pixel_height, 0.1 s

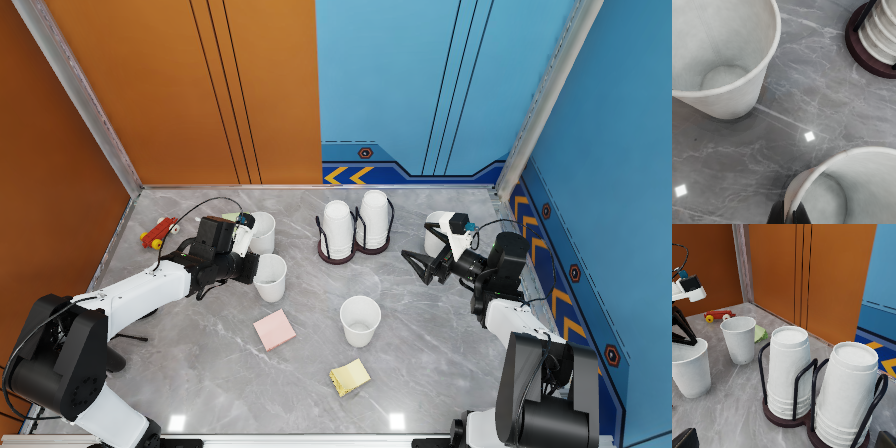R 173 653 498, -78 8 62, 62 2 78, 93. L -200 772 524, 33 75 57, 92 -10 -39, 5. Camera 878, 0 77 64, 100 0 0

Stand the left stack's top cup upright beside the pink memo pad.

R421237229500502501501 L254266096496501502495
